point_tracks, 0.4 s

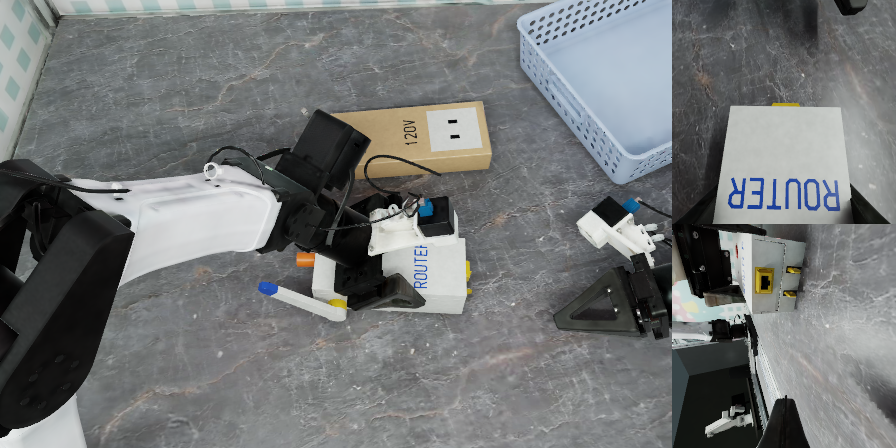R 245 99 669, -89 30 34, 44 36 82, 0. L 86 52 728, 74 38 56, -6 87 -50, 72. Camera 713, -9 -47 -88
0: (692.6, 287.5, 0.628)
1: (567.8, 315.9, 0.661)
2: (570.5, 320.4, 0.678)
10: (333.7, 230.8, 0.661)
11: (411.1, 307.2, 0.705)
12: (411.4, 234.3, 0.751)

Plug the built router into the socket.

0: (692.7, 287.6, 0.628)
1: (567.9, 316.0, 0.661)
2: (570.5, 320.5, 0.677)
10: (330.7, 218.9, 0.637)
11: (412.5, 278.9, 0.692)
12: (412.8, 236.6, 0.716)
